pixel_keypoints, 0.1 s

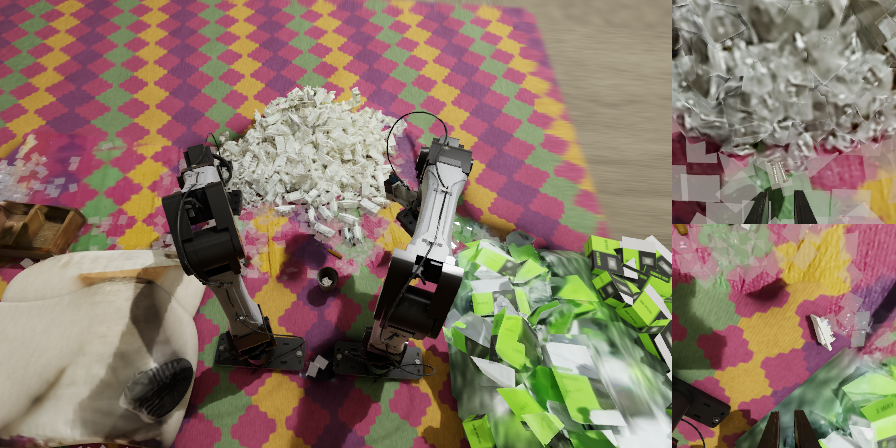R 178 23 843, -2 52 86, 80 -50 32, 11. L -288 -33 1026, -2 25 97, 100 4 1, 17. Camera 907, 2 -51 -86

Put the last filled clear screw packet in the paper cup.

R592470500576520501584511499 L380459500401480500384479500
